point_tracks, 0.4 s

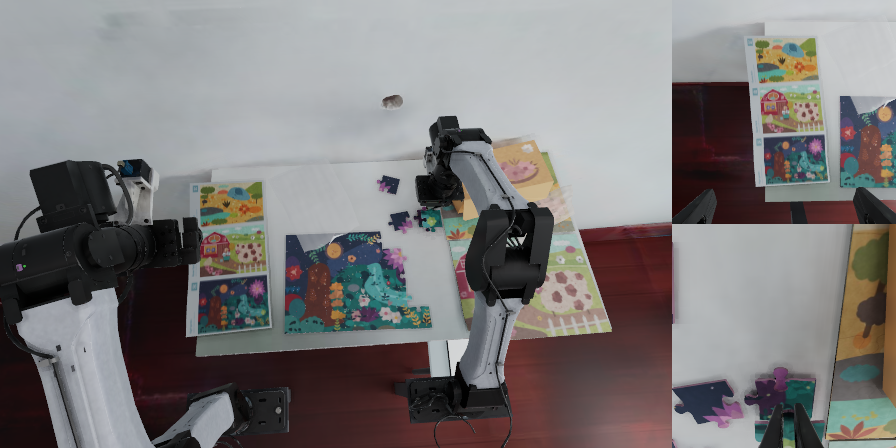R 233 -47 880, 0 41 91, 100 -2 1, 9. L -269 23 571, -2 -6 100, 100 -6 2, 95. Camera 828, 0 -40 -92
0: (444.1, 179.5, 0.770)
1: (424.7, 205.2, 0.879)
2: (436.6, 205.0, 0.880)
10: (125.1, 247.6, 0.451)
11: (203.9, 236.4, 0.572)
12: (131.9, 240.7, 0.570)

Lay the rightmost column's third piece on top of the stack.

0: (441.2, 177.9, 0.787)
1: (424.4, 203.3, 0.896)
2: (432.4, 203.2, 0.896)
10: (125.1, 247.7, 0.451)
11: (203.9, 236.5, 0.572)
12: (131.9, 240.7, 0.570)
